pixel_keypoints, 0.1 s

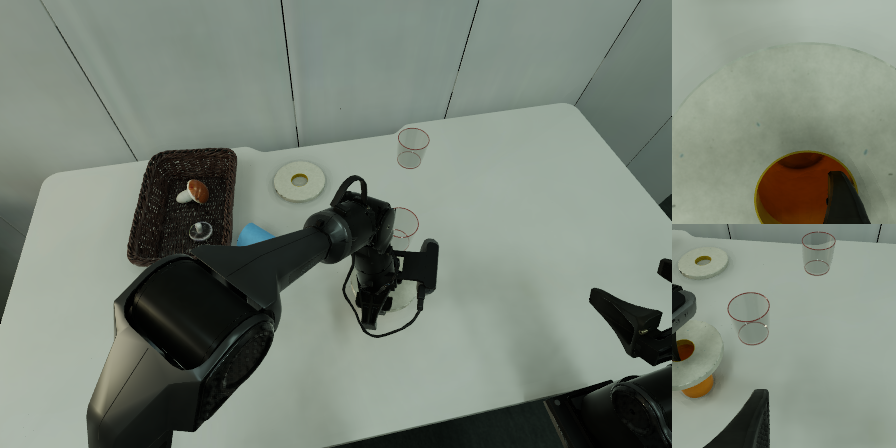R 347 70 447, -33 -40 86, 93 -29 22, 100. L 76 123 660, 18 58 79, -21 81 -55, 44. Camera 711, 0 -56 -83

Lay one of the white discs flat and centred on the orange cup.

L537554500542629504547586497
